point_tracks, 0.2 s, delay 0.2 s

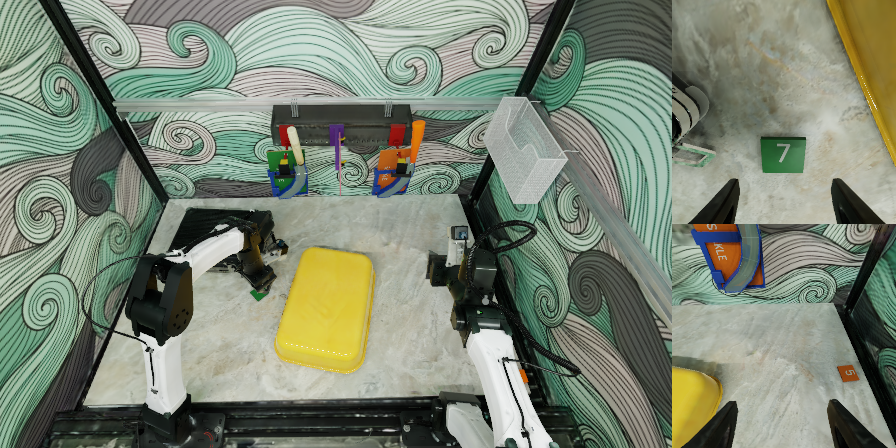R 267 74 817, -1 -43 90, 100 -2 0, 62. L -226 173 970, 0 64 77, 71 54 -45, 63. Camera 908, 0 -64 -77
0: (461.3, 282.7, 0.708)
1: (427.7, 254.4, 0.817)
2: (460.9, 253.8, 0.817)
10: (250.7, 260.3, 0.877)
11: (267.7, 291.9, 0.951)
12: (250.5, 274.2, 0.989)

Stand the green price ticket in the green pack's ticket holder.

0: (461.3, 282.7, 0.709)
1: (427.5, 254.4, 0.817)
2: (461.1, 253.8, 0.817)
10: (250.8, 266.3, 0.897)
11: (267.6, 297.1, 0.970)
12: (250.9, 279.4, 1.009)
